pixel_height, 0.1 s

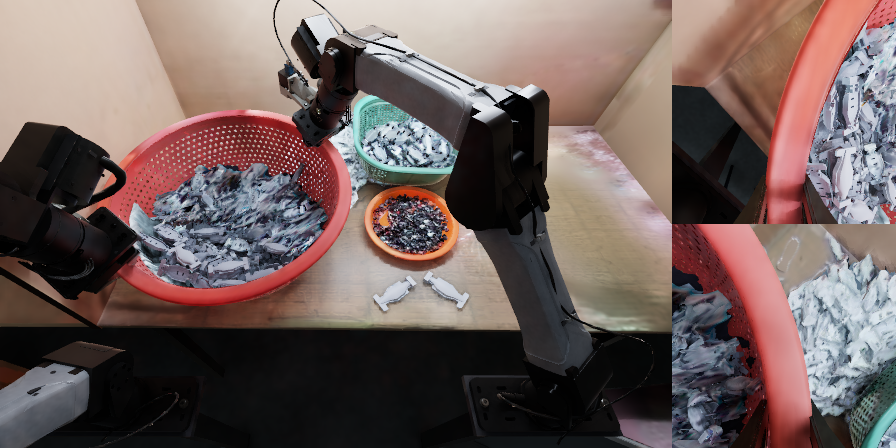R -48 415 542, -31 87 39, 70 -7 71, 26. L -314 410 240, -12 94 32, 61 -18 77, 23. Camera 568, 0 79 61, 100 0 0

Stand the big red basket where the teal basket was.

R311137160506497499474 L123272148502502500477
